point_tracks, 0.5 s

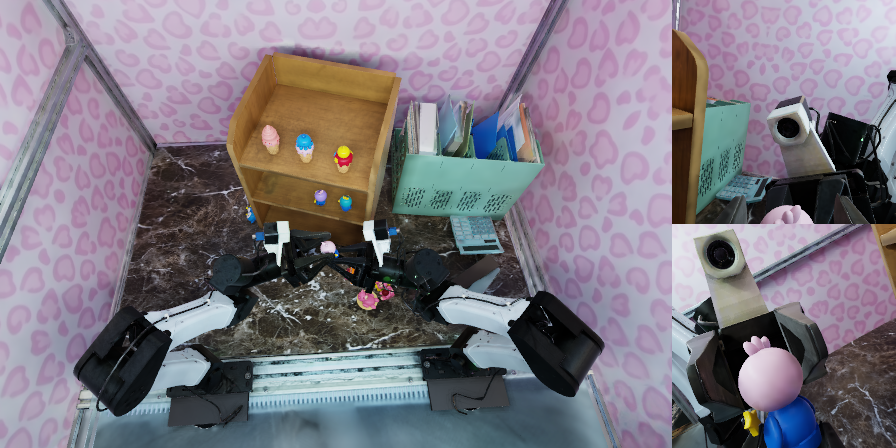R -2 72 774, -98 -22 -3, 10 -58 81, 27. L -20 46 740, 93 -33 -15, 17 77 -62, 47. Camera 972, -1 -47 -88
0: (390.3, 270.5, 0.778)
1: (333.7, 265.8, 0.755)
2: (336.1, 251.2, 0.793)
10: (271.9, 265.5, 0.759)
11: (328.5, 260.6, 0.720)
12: (323.4, 233.8, 0.761)

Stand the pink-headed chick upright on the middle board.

0: (390.4, 270.5, 0.778)
1: (334.4, 261.4, 0.766)
2: (335.4, 255.2, 0.782)
10: (272.2, 265.5, 0.760)
11: (328.9, 260.6, 0.721)
12: (323.7, 233.9, 0.763)
